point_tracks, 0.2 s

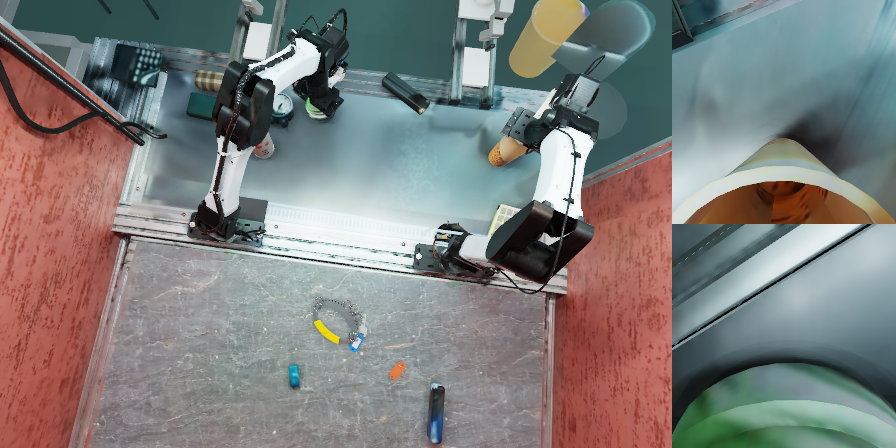R -49 -340 1018, -1 20 98, 79 60 -11, 83. L 463 -218 854, 21 -19 96, 87 49 -10, 78. Camera 949, 0 -19 -98
0: (317.4, 81.9, 0.900)
1: (305.0, 96.7, 1.023)
2: (333.1, 116.7, 1.012)
10: (543.5, 131.4, 0.739)
11: (544.5, 144.1, 0.850)
12: (507.7, 125.3, 0.859)

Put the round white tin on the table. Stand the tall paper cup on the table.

0: (317.5, 78.3, 0.886)
1: (306.1, 94.5, 1.009)
2: (332.4, 113.3, 0.998)
10: (547.4, 129.7, 0.724)
11: (547.7, 142.5, 0.835)
12: (510.8, 123.7, 0.844)
